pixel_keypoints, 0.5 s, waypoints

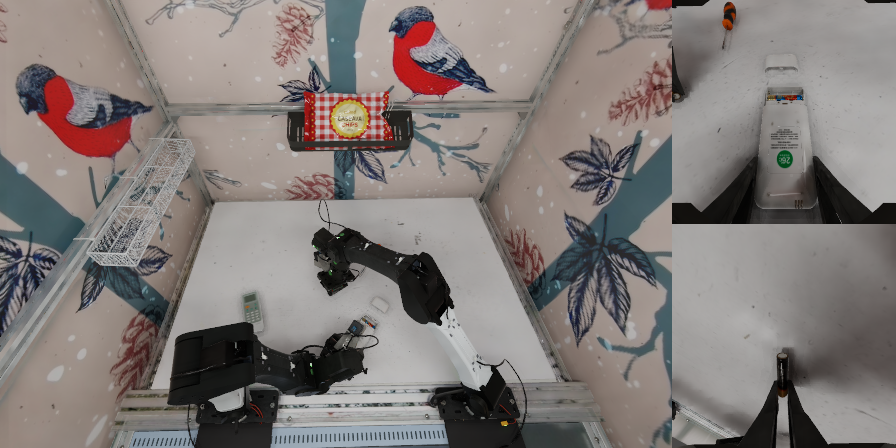R -15 221 935, -19 74 65, 82 -24 52, 9. L 49 349 828, 47 -5 88, 79 47 -39, 54. Camera 875, 0 -64 -77

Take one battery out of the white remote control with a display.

R503565498490604494500597502 L497710500525690504509670497
